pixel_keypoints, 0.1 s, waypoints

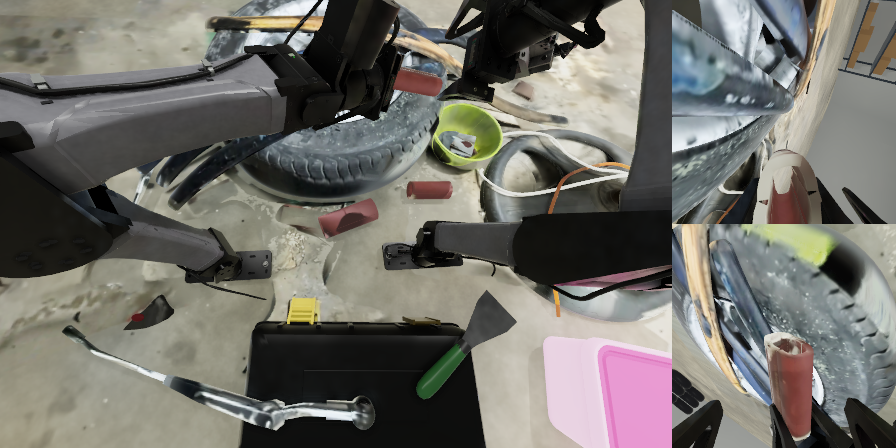R 191 -264 363, -32 -19 93, -7 98 18, 91. L 102 -271 401, 58 -51 63, 16 -69 -70, 36. Camera 568, 4 -30 -95

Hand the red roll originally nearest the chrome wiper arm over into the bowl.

R696188459616197457602319472 L521289499559257506550305495
